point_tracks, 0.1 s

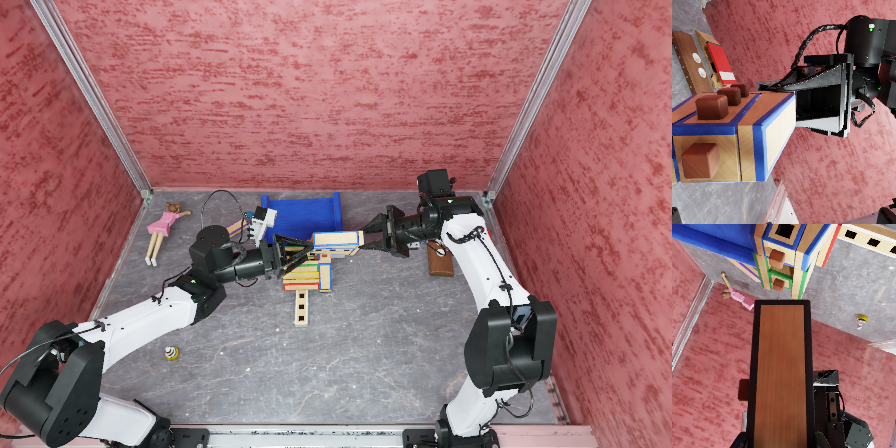R 62 34 806, -83 21 51, 5 95 -32, 31. L -66 61 769, 95 -18 25, 19 -31 -93, 95. Camera 893, 0 -64 -77
0: (415.7, 228.0, 0.745)
1: (363.4, 228.4, 0.814)
2: (365.0, 250.6, 0.798)
10: (246.3, 264.6, 0.738)
11: (307.5, 246.0, 0.715)
12: (301.5, 258.9, 0.822)

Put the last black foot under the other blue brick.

0: (415.3, 230.8, 0.742)
1: (362.0, 238.4, 0.801)
2: (362.7, 247.1, 0.793)
10: (245.2, 265.7, 0.752)
11: (305.2, 243.4, 0.739)
12: (297.1, 259.0, 0.843)
